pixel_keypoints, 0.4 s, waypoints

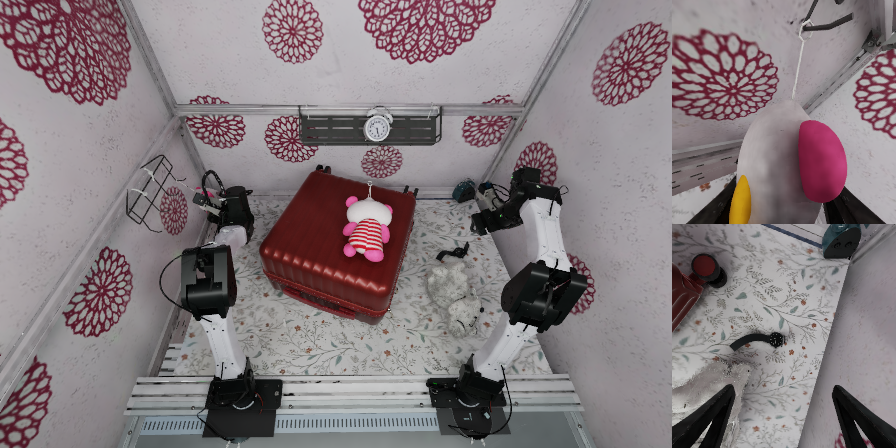R 476 3 881, 0 27 96, 96 -28 8, 92. L -416 -71 958, -75 -33 57, 43 -90 4, 64. Camera 894, 0 -63 -77

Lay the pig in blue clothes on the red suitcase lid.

R672484500633510499667493500 L401464449387440459388458480
